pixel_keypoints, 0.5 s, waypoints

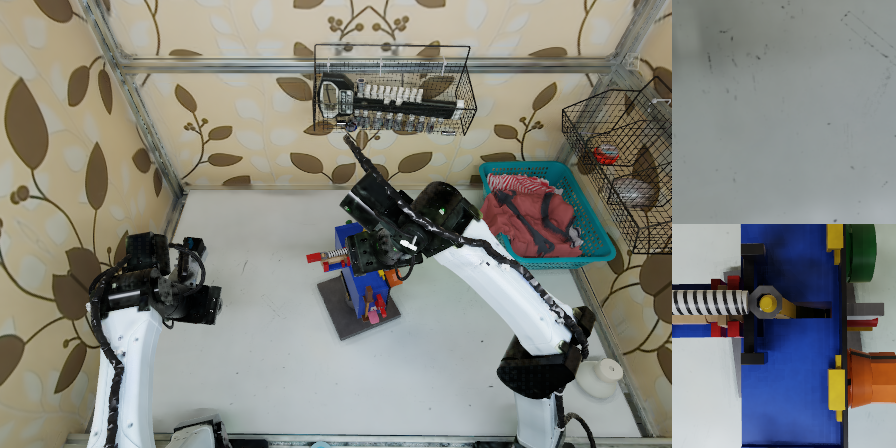R 72 58 707, -14 23 96, 97 -17 18, 75. L -268 156 759, 7 25 96, 99 9 -9, 77. Camera 893, -2 -63 -78

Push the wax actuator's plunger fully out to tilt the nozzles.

R556533508515560509567543505 L336612499391619499342609502
